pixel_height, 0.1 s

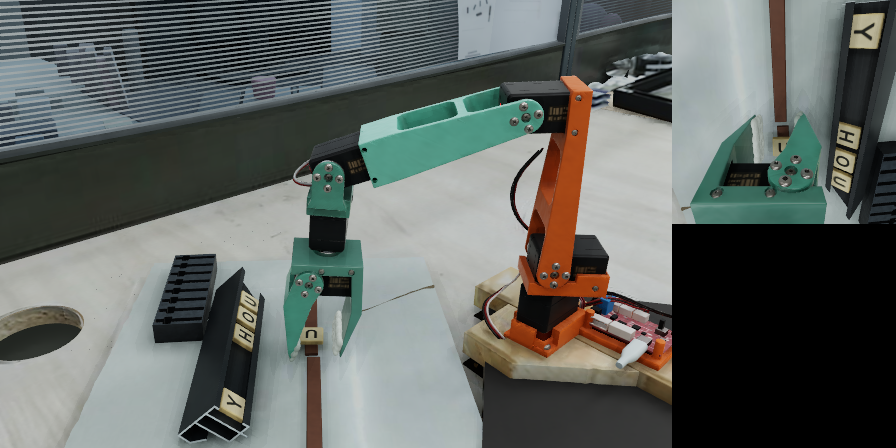R -20 263 383, -6 100 3, -100 -6 -2, 22. Camera 298, 0 42 91, 100 1 0

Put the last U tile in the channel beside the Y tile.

R309339029500500498499
